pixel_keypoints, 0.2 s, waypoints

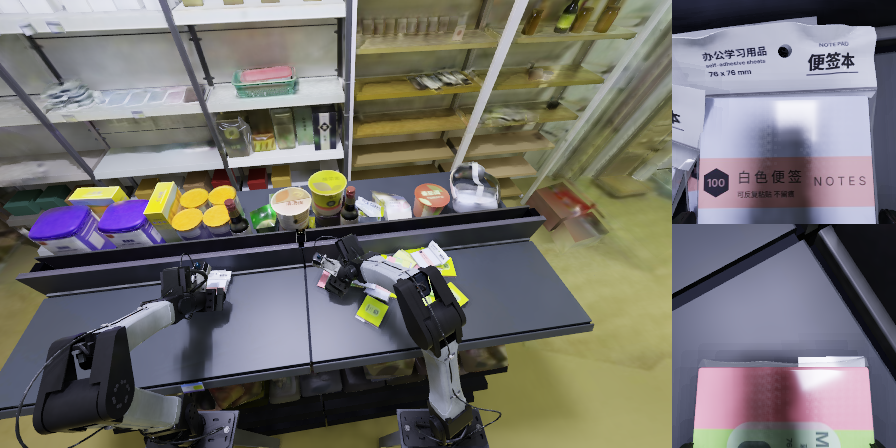R -11 191 932, -44 35 83, 40 -75 53, 76. L -408 237 878, 0 14 99, 100 -2 1, 87. Camera 854, -1 -65 -76

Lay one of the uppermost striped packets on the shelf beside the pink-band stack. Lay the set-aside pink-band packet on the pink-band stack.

R514571498493591511500571487 L355615493390606494359606494
